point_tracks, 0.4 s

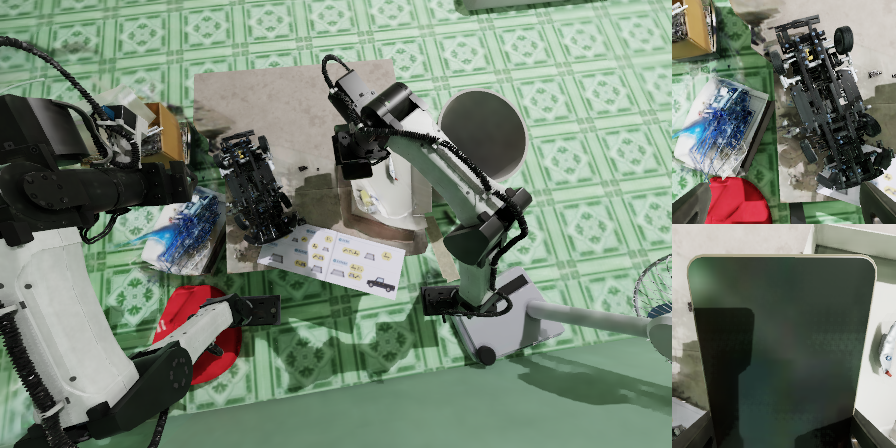R 47 -176 621, -13 -1 99, 98 -16 13, 76. L -317 -81 454, -3 -26 97, 100 -6 1, 94. Camera 962, 1 -20 -98
0: (366.2, 139.2, 0.502)
1: (336.1, 157.5, 0.615)
2: (372.4, 152.8, 0.627)
10: (111.1, 188.4, 0.339)
11: (197.3, 179.3, 0.455)
12: (136.2, 182.6, 0.454)

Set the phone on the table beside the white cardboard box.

0: (339.6, 162.4, 0.520)
1: (324.1, 175.5, 0.637)
2: (344.4, 172.3, 0.642)
10: (111.1, 188.4, 0.338)
11: (197.3, 179.3, 0.455)
12: (136.2, 182.6, 0.454)
